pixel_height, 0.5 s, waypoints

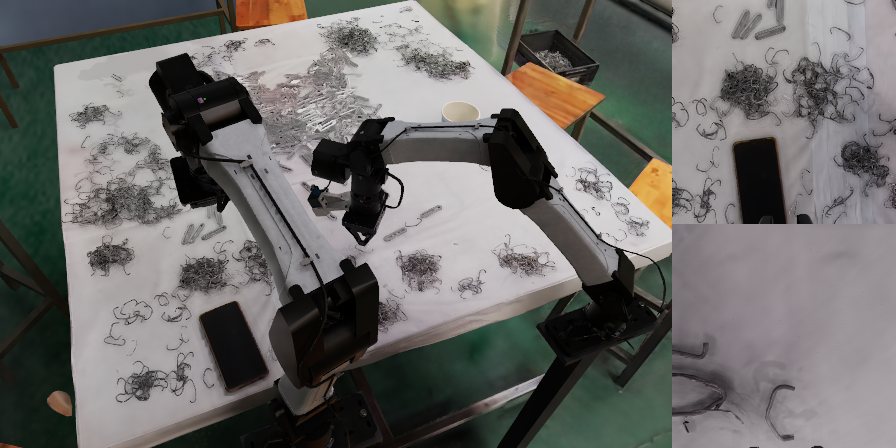R 59 808 695, 1 100 0, 35 0 94, 24. L -169 533 540, -15 88 44, 94 -1 33, 12. Camera 847, 0 74 67, 100 0 0

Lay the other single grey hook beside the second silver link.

R364246018500497501499 L219193315500500500501
